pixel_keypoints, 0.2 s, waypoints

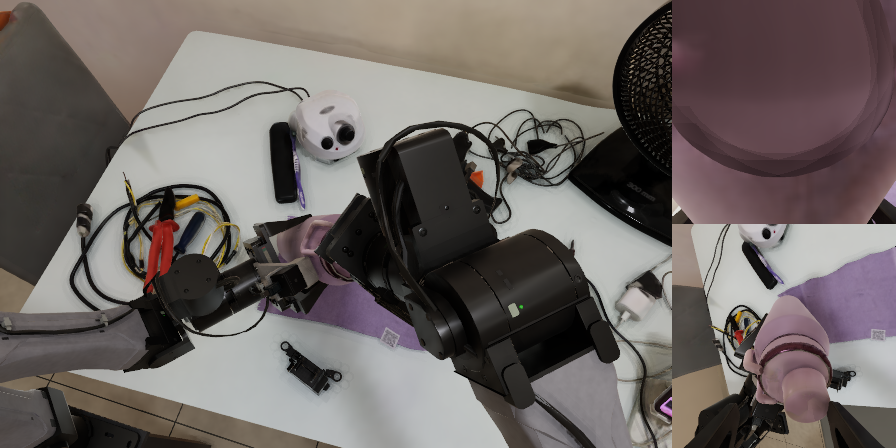R 26 28 486, -28 -5 96, 75 61 25, 64. L -28 35 654, 84 -43 32, 40 91 16, 89. Camera 772, 0 -46 -89

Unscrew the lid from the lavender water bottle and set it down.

R570565511496511511550575506 L404591489491562477471498485
